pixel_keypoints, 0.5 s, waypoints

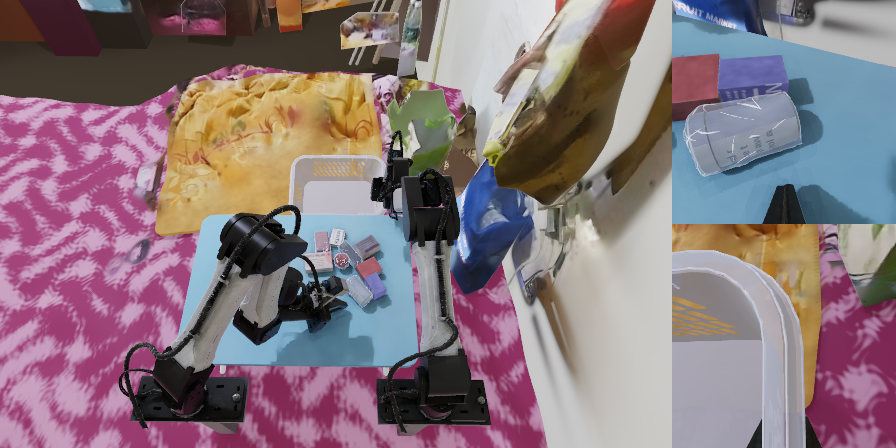R 141 -114 1234, -12 -25 96, 99 7 14, 15. L 15 195 984, 85 6 52, 29 78 -55, 0. Camera 952, 1 -55 -83

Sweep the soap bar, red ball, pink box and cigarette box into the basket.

R557454500543443501550444499 L462621516508623512506612512
